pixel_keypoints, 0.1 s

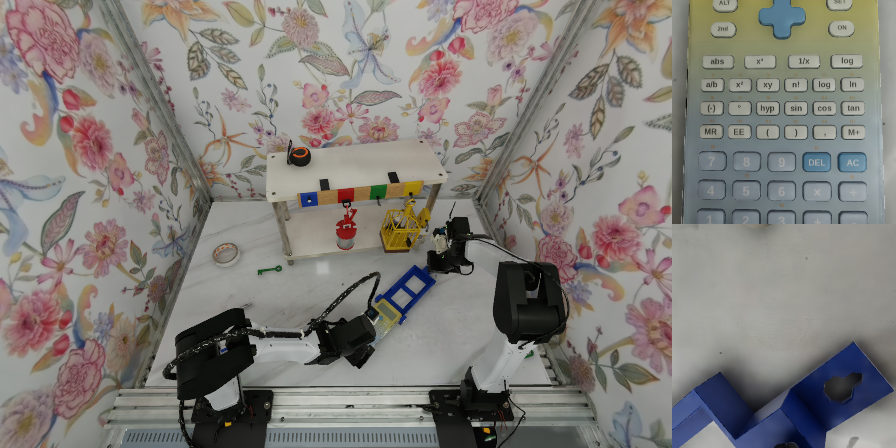R 319 148 963, -20 39 90, 98 12 16, 0. L 65 338 835, 40 28 87, 68 55 -49, 80. Camera 878, -1 -64 -77

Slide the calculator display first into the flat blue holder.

R612556516590572511596573511 L511673505534680516519658492
